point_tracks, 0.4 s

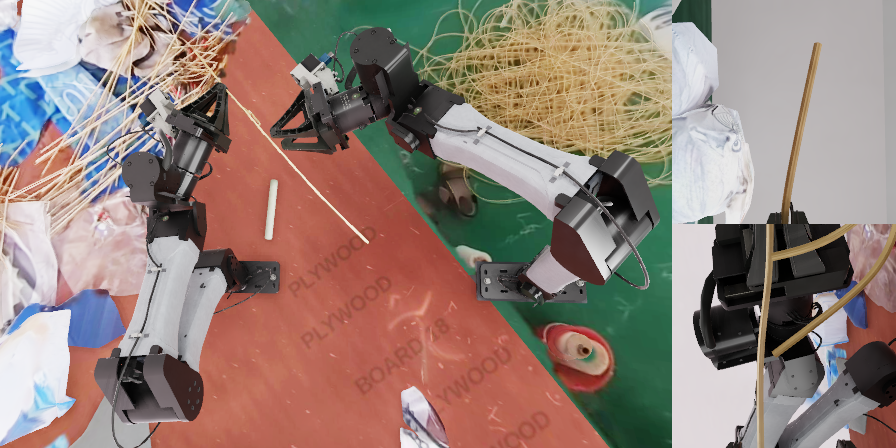R -81 -133 596, -93 31 21, 29 23 93, 41. L -191 -220 639, 42 -91 2, -16 -10 -98, 6. Camera 844, -11 -15 -98
0: (356.5, 108.3, 0.570)
1: (275.0, 128.7, 0.568)
2: (291.4, 145.7, 0.624)
10: (189.2, 156.7, 0.637)
11: (216.6, 87.6, 0.626)
12: (223.8, 94.4, 0.652)

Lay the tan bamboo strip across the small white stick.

0: (345.3, 107.5, 0.564)
1: (262.4, 125.9, 0.563)
2: (279.7, 142.9, 0.618)
10: (189.3, 156.7, 0.636)
11: (217.5, 88.4, 0.629)
12: (223.1, 93.6, 0.649)
